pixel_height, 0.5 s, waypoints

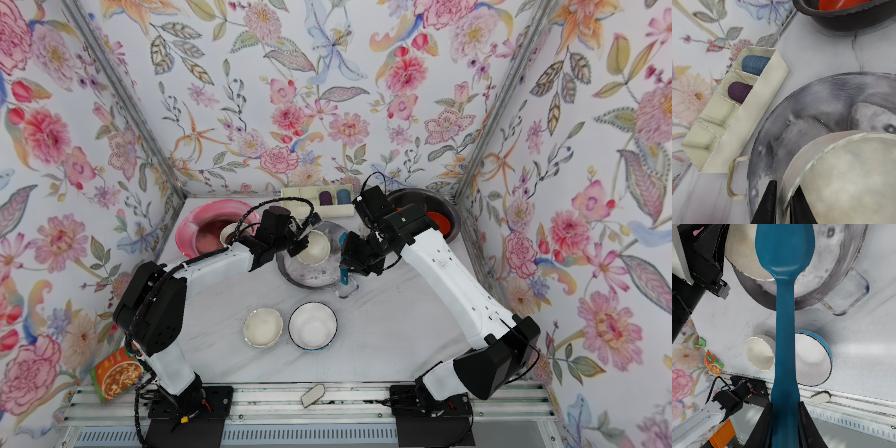R 25 606 372, -47 87 15, 84 49 -22, 19. L -94 714 562, 45 57 68, 52 45 -72, 10. Camera 872, 0 77 64, 100 0 0

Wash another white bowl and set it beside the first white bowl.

R346269260495496500481 L310220207557522503490
